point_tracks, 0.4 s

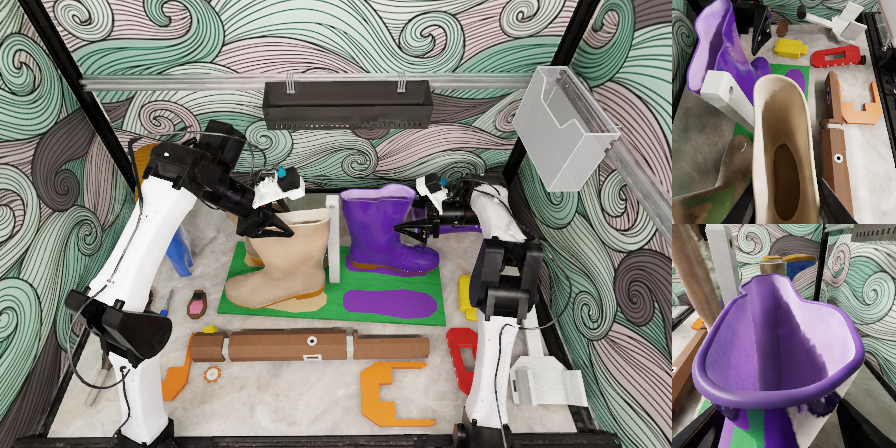R 149 -23 897, -98 2 19, 11 -77 63, 82. L -93 0 735, 71 40 58, 5 79 -61, 40. Camera 888, -1 -64 -77
0: (452.6, 213.0, 0.874)
1: (399.3, 231.1, 0.865)
2: (399.5, 198.3, 0.929)
10: (233.1, 196.5, 0.666)
11: (286.9, 236.6, 0.717)
12: (287.8, 211.9, 0.753)

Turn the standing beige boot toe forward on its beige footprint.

0: (476.0, 205.4, 0.820)
1: (416.9, 221.5, 0.824)
2: (420.8, 187.2, 0.885)
10: (213.6, 193.4, 0.644)
11: (269.5, 220.9, 0.721)
12: (267.3, 213.5, 0.733)
